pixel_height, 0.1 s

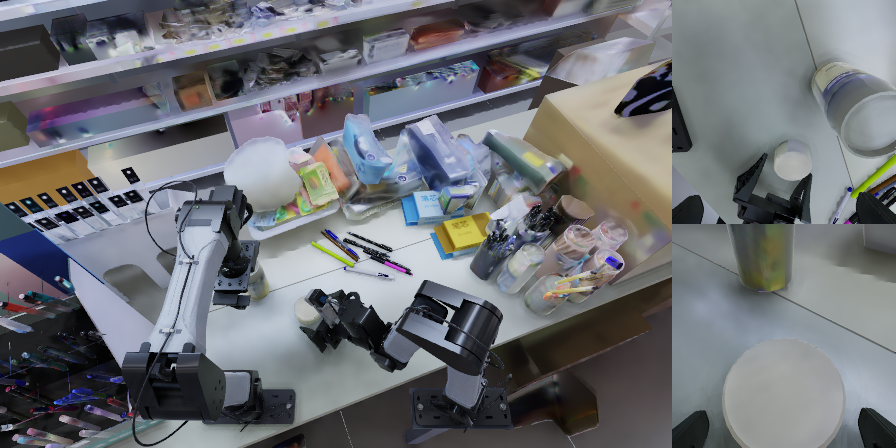R -77 888 334, -74 47 48, 55 0 84, 92. L -212 718 334, 0 100 -1, 3 1 100, 92. Camera 908, -2 83 56, 100 3 0

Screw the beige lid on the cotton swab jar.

R323313066502499504501 L266285179500548500501
